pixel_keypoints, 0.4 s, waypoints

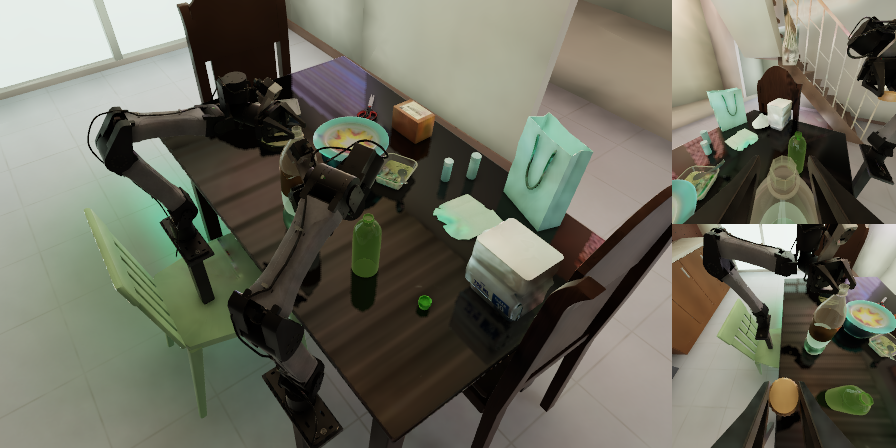R -76 -60 955, -53 -13 84, 79 -42 44, 29. L -102 -239 1178, 88 35 -32, -48 62 -62, 51. Camera 1038, 0 -69 -72

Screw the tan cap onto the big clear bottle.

R494464501456461504471451498 L421338500457363511463354489
